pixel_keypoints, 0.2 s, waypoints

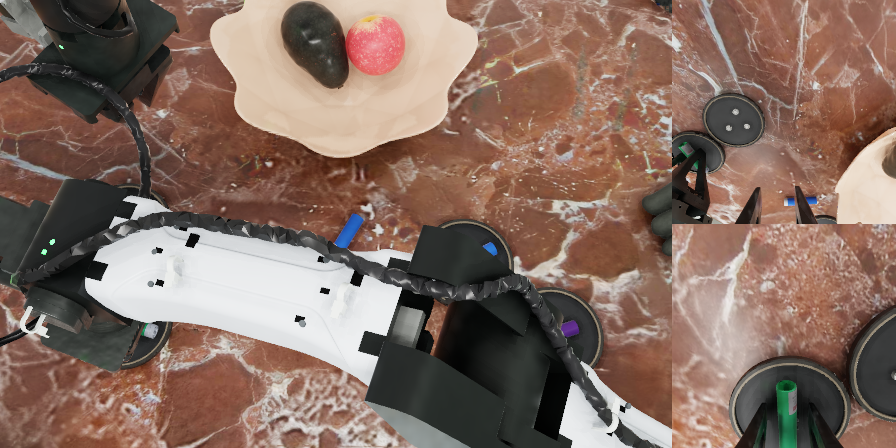R -198 84 718, -18 28 94, 34 -88 33, 30. L -170 -98 667, 1 37 93, 57 -76 29, 23. Camera 718, -1 -35 -94

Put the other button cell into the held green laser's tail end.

R271585436271672446300586449 L254194500315294501279355499
